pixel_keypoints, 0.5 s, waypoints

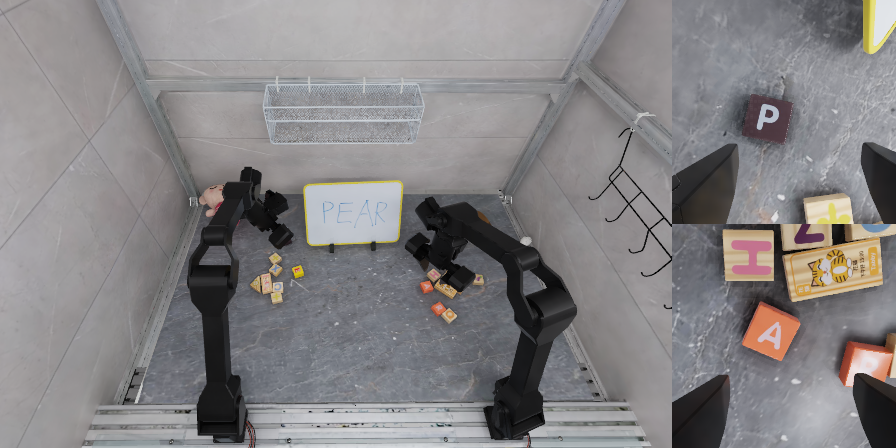R 269 141 896, 6 64 76, 63 57 -52, 52. L -174 23 996, 34 40 85, 64 57 -52, 52. Camera 864, 1 -64 -76

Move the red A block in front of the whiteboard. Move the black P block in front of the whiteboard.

R601547553586568551598602537 L427489566452527552444504555
